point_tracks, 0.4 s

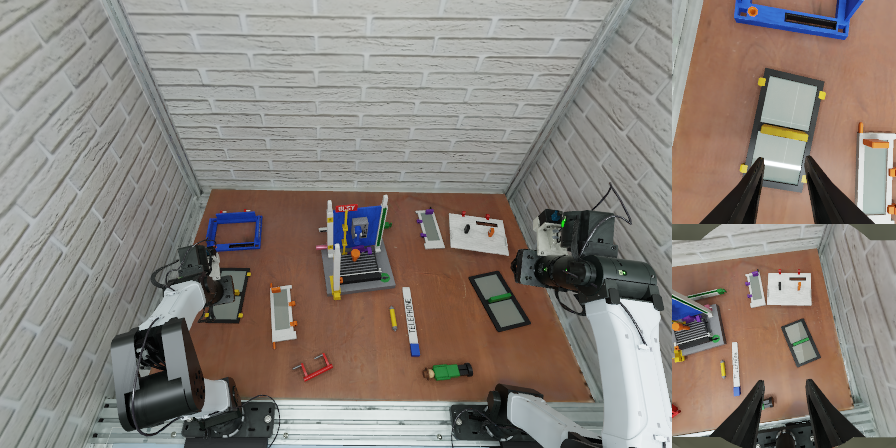R 406 92 704, 7 8 99, 99 13 -8, 42. L -313 189 911, -4 22 97, 98 -19 8, 40. Camera 897, 1 -62 -78
0: (560.8, 270.9, 0.585)
1: (511.8, 265.4, 0.707)
2: (542.1, 269.5, 0.702)
10: (207.5, 291.5, 0.794)
11: (233.4, 290.4, 0.913)
12: (211.3, 294.9, 0.909)

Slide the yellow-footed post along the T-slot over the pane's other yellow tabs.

0: (560.8, 270.8, 0.585)
1: (511.6, 265.4, 0.707)
2: (542.3, 269.5, 0.702)
10: (213.0, 282.8, 0.782)
11: (231.4, 286.0, 0.901)
12: (213.4, 296.4, 0.886)
